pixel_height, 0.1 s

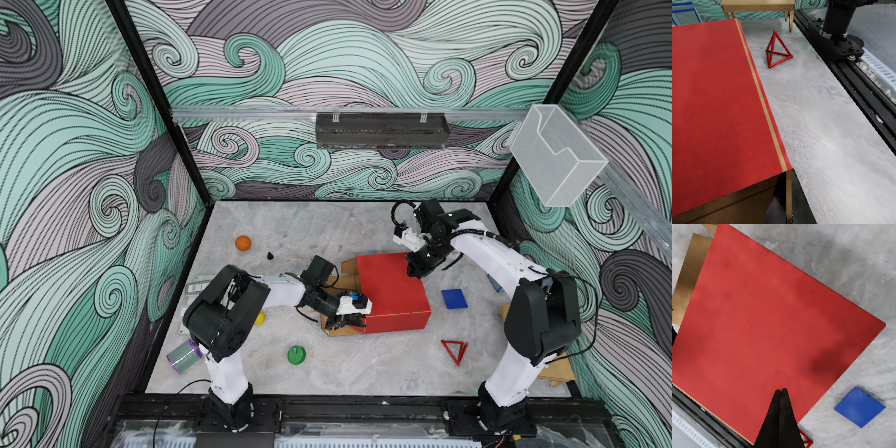R 212 737 451, -29 95 8, 78 19 59, 0. L 69 815 334, 82 53 -23, -25 -4 -97, 3. Camera 884, 0 76 65, 100 0 0

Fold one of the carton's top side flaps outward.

R413272144490536480500 L362322064503499499497
